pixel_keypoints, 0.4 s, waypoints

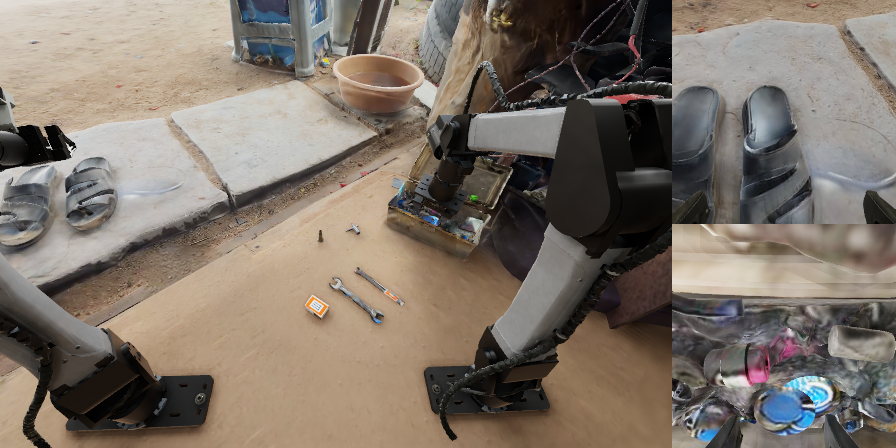R 224 -21 680, -3 55 83, 84 46 -28, 49. L -597 -150 577, -26 -20 94, 94 -27 20, 93. Camera 541, 5 -66 -75

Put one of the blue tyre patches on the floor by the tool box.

R609443514577481513606502510 L160386500244382501176400499
